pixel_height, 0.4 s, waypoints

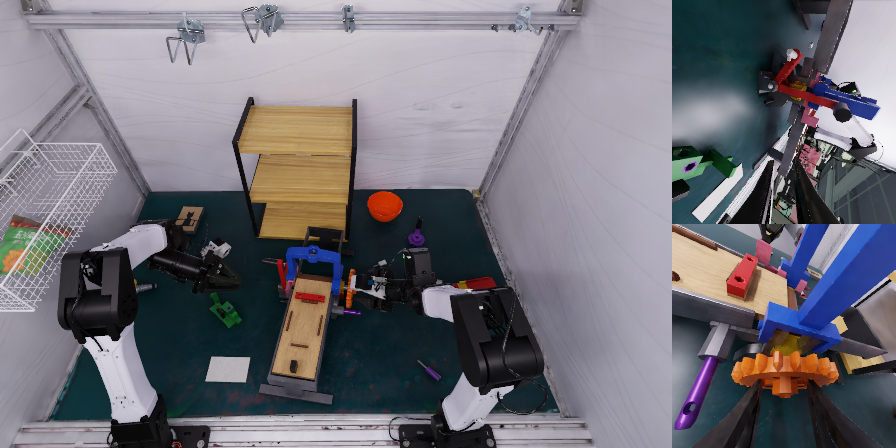R 56 800 473, -82 47 32, 13 -38 92, 48. L -251 758 466, 89 45 -9, 46 -88 14, 21. Camera 873, 0 75 66, 100 0 0

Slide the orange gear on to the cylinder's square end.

R369288078492507499503 L235283115500499500501
